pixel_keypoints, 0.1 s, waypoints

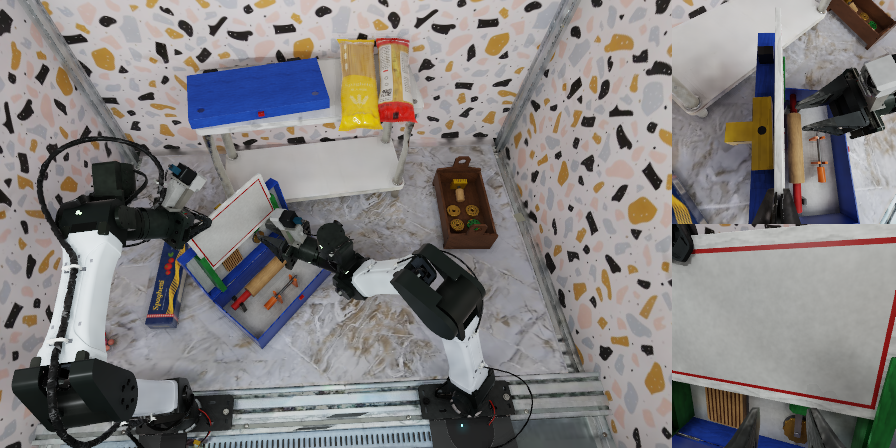R -160 19 911, -91 -33 26, 42 -76 50, 32. L -266 -3 808, 57 -2 82, 75 41 -51, 5. Camera 949, 0 -53 -85

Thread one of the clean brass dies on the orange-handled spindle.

R477539498424528498437498501 L320505518376506520371501516
